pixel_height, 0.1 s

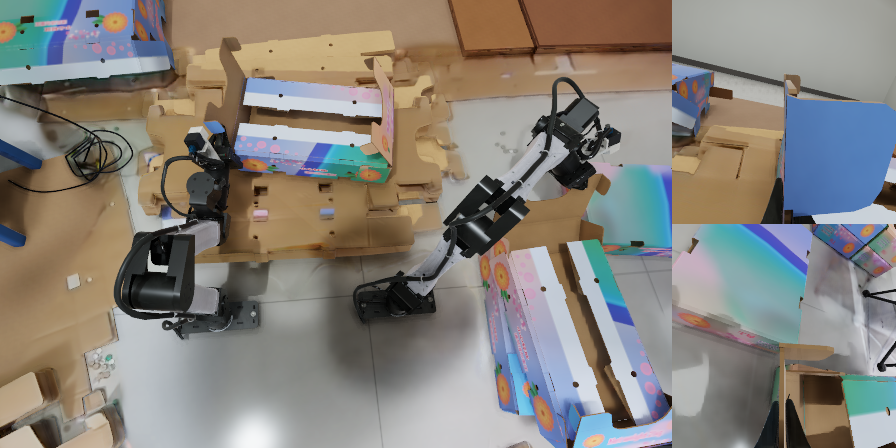R 601 782 409, 75 62 -24, 14 -49 -86, 3. L -253 772 537, 2 -15 99, 97 -25 -6, 3. Camera 1017, 3 93 36, 100 -3 0

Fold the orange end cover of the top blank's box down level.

R583187239505499501497 L221130245500500500497
